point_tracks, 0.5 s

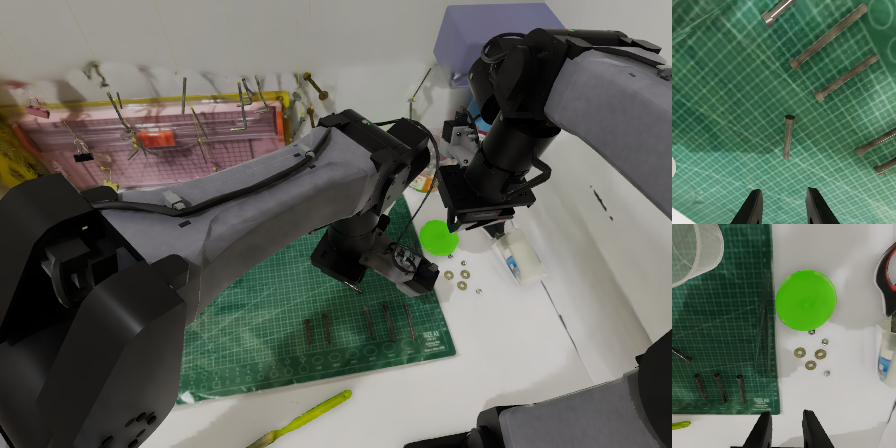R 173 -2 516, -7 52 85, 98 -11 14, 21. L 18 61 541, -1 50 86, -47 76 -45, 29. Camera 558, 6 -52 -85
0: (499.2, 166.0, 0.414)
1: (447.1, 224.1, 0.513)
2: (475.2, 221.0, 0.519)
10: (352.1, 224.8, 0.438)
11: (340.3, 280.5, 0.530)
12: (355.7, 252.8, 0.552)

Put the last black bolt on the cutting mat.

0: (500.2, 166.1, 0.413)
1: (447.9, 224.9, 0.512)
2: (476.1, 221.6, 0.518)
10: (359.2, 229.7, 0.444)
11: (340.6, 284.0, 0.534)
12: (356.9, 258.5, 0.557)
